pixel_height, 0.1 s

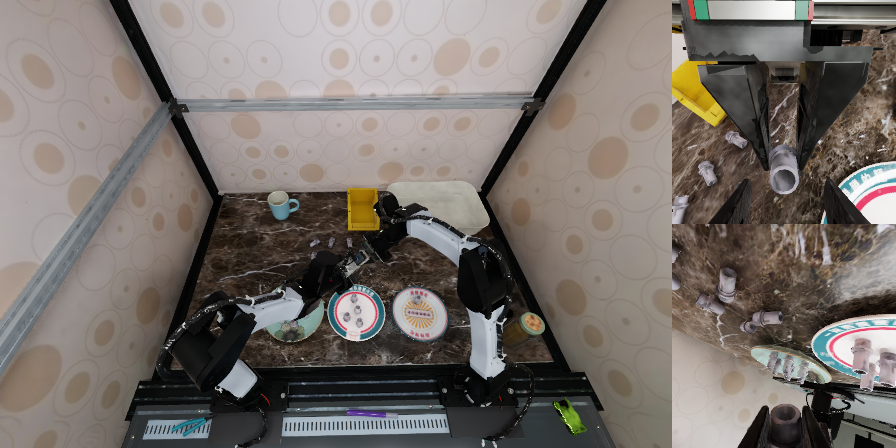R 73 762 458, -64 75 -16, 58 33 -75, 22. L 50 754 434, 60 48 64, 57 31 -76, 47. Camera 877, 0 78 62, 100 0 0

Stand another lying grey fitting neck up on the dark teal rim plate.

R360261117499501501493 L354264134504502496501
